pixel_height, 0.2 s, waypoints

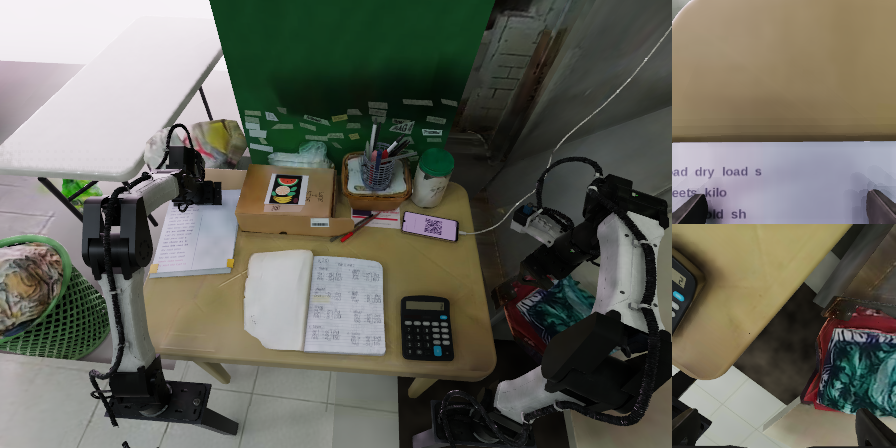R 426 670 348, -11 99 13, 80 1 59, 93. L -394 859 680, -3 87 50, 100 0 5, 89. Camera 877, 1 83 56, 100 -1 0

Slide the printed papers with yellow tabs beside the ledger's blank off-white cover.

R537267207500500500501 L205206006490500499501
